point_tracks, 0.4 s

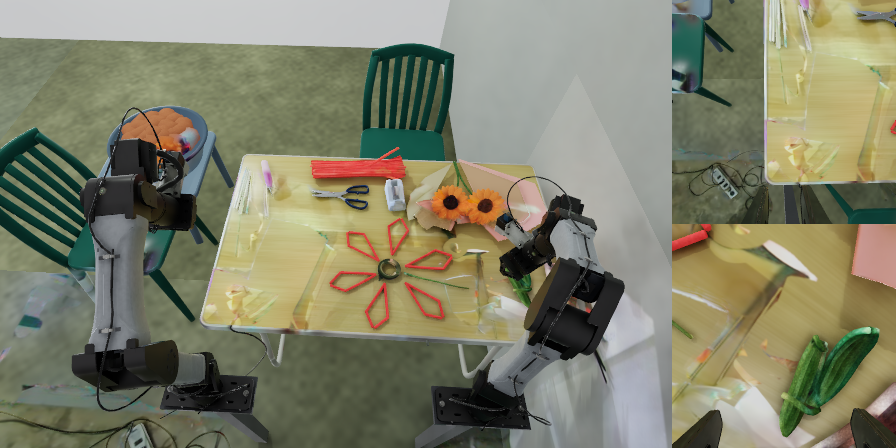R 460 101 1003, -6 38 92, 85 -46 25, 80. L -310 -15 810, 6 10 99, 100 3 -6, 21. Camera 985, -1 -57 -82
0: (541.4, 248.5, 0.892)
1: (501.3, 273.2, 0.990)
2: (530.1, 254.2, 1.015)
10: (156.3, 208.2, 0.691)
11: (195.7, 217.0, 0.809)
12: (176.3, 216.3, 0.811)

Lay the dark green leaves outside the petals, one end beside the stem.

0: (554.4, 246.6, 0.900)
1: (510.7, 261.4, 1.011)
2: (546.6, 251.6, 1.020)
10: (156.3, 208.4, 0.691)
11: (195.8, 217.0, 0.809)
12: (176.1, 216.3, 0.811)
